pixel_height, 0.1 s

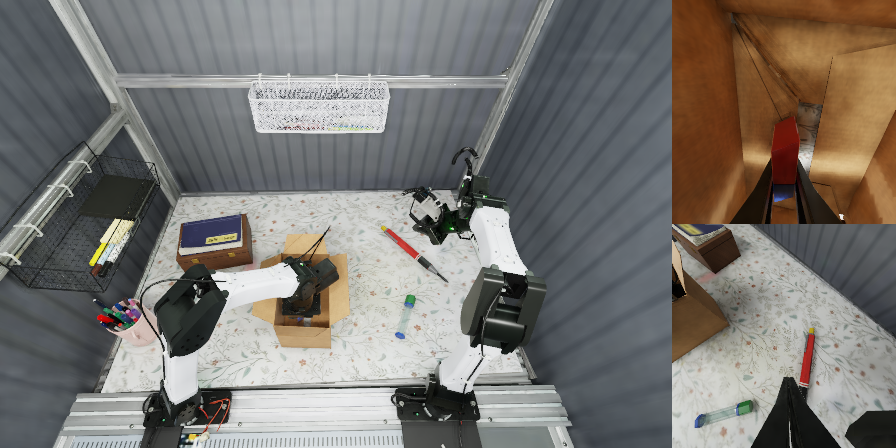R 233 673 540, -56 71 42, 60 0 80, 0. L -100 850 365, -10 99 11, 99 10 6, 17. Camera 877, 0 77 64, 100 0 0

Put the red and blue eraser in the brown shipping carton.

R417228205500500500500 L300312031500500499483
